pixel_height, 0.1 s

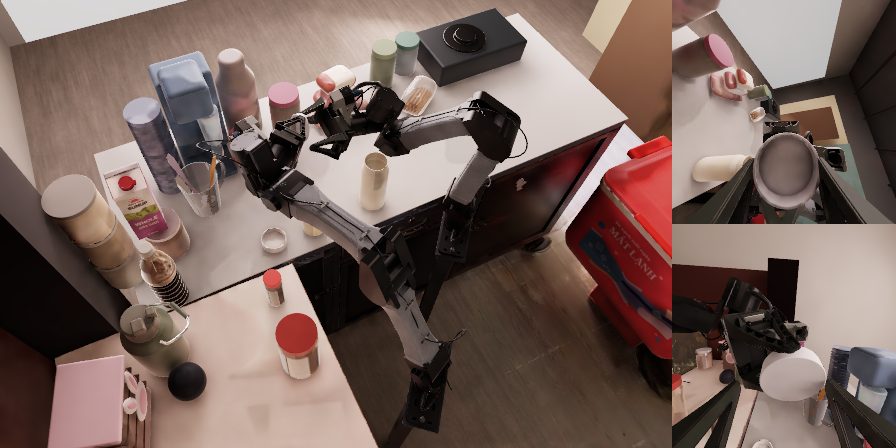R -63 876 789, -87 -25 -42, -42 -7 91, 88. L -82 863 783, 36 13 92, 27 -96 3, 61. Camera 1209, 0 85 53, 100 0 0

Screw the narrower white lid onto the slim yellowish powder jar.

R304127342501503503492 L297130346500500500496
